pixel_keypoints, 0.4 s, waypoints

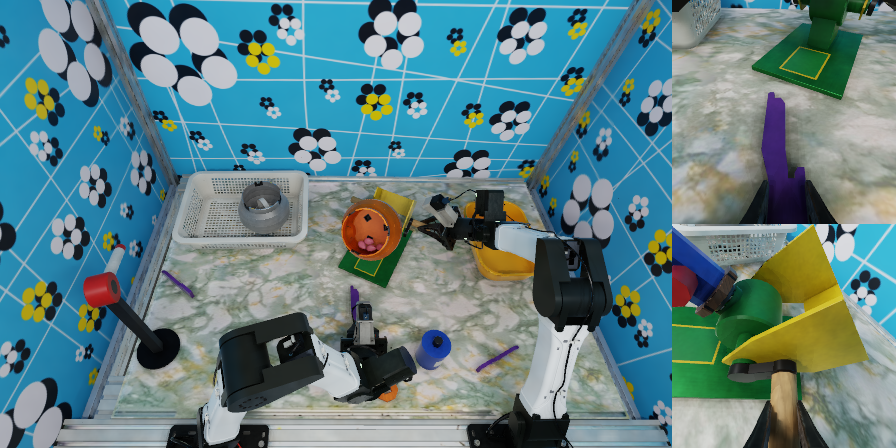R 236 7 1017, -77 -6 63, 44 -76 47, 18. L 60 243 900, -1 -42 91, 100 -1 0, 27. Camera 876, 2 -62 -78

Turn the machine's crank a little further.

R632500493585504488588495485 L529712515529653510521653510
